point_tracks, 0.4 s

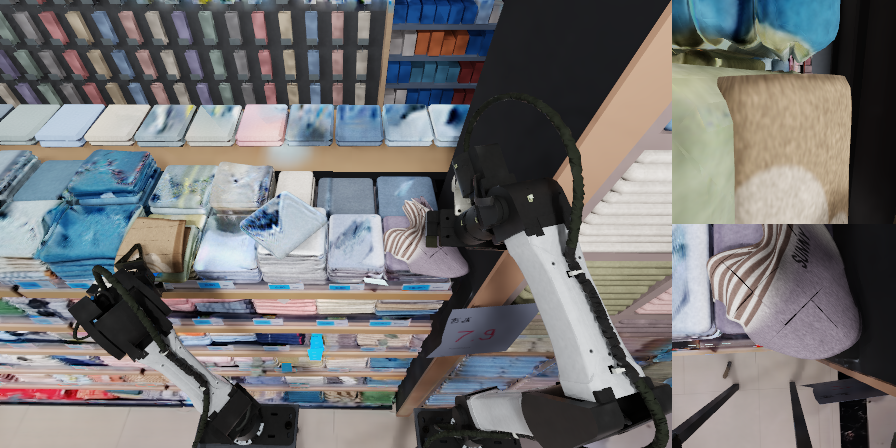R 228 23 654, 3 19 98, 100 3 -4, 93. L -479 89 853, -20 -73 65, -2 -66 -75, 92. Camera 1072, 0 -64 -77
0: (478.0, 224.6, 0.536)
1: (424.8, 235.2, 0.656)
2: (484.1, 237.0, 0.652)
10: (137.3, 301.4, 0.775)
11: (135.3, 245.7, 0.811)
12: (155.2, 271.7, 0.895)

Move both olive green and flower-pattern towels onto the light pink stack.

0: (478.0, 224.6, 0.536)
1: (424.8, 235.2, 0.656)
2: (484.1, 237.1, 0.652)
10: (137.9, 301.0, 0.777)
11: (135.7, 245.5, 0.813)
12: (155.6, 271.9, 0.898)
